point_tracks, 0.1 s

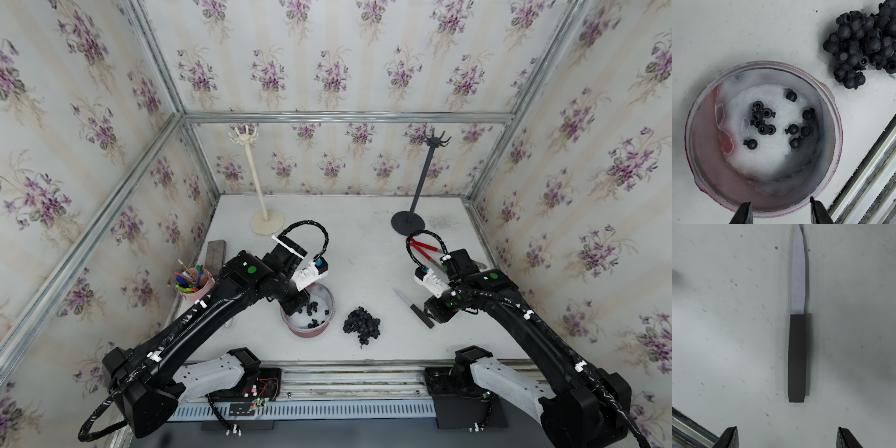R 283 242 795, -19 46 87, 79 -46 41, 49. L -89 197 731, 31 42 85, 58 62 -52, 31. Camera 874, 1 -65 -76
0: (456.8, 297.9, 0.691)
1: (425.6, 314.3, 0.781)
2: (440.8, 300.3, 0.810)
10: (281.2, 287.6, 0.628)
11: (307.7, 305.2, 0.717)
12: (297.8, 290.6, 0.744)

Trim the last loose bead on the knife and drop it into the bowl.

done
